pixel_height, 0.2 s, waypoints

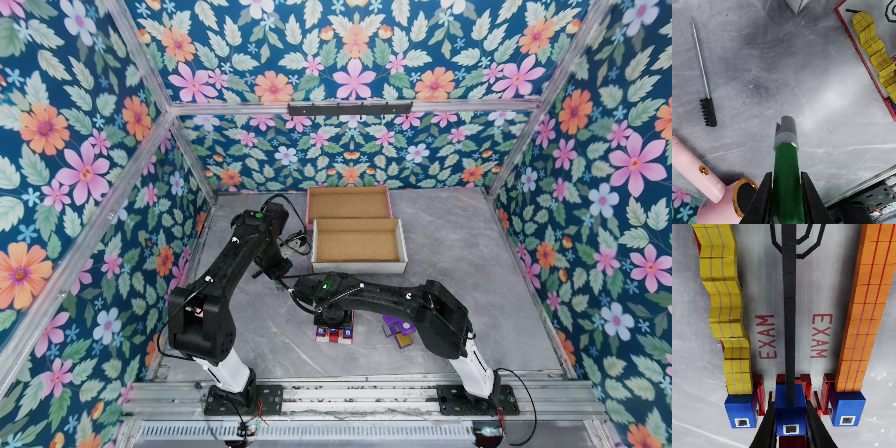R -20 871 296, 1 100 2, 100 0 -9, 20. L -184 767 406, 1 100 0, 71 -1 -70, 20. Camera 910, -1 79 61, 100 2 0

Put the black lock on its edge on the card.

R334326028500500499480 L277275143500500500480
